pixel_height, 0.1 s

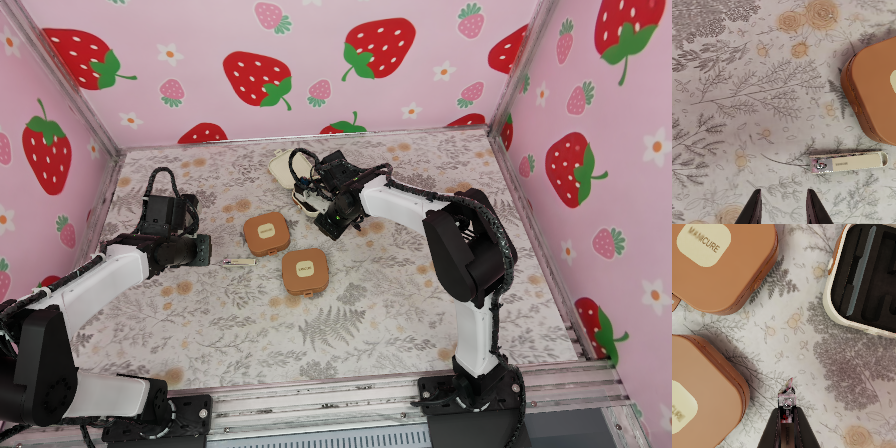R -38 769 512, -36 90 26, 57 -1 82, 10. L -323 759 445, 2 86 52, 100 0 -4, 28. Camera 849, -2 83 56, 100 2 0

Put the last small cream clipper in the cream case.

R313198100504518506495 L200249090500500500501
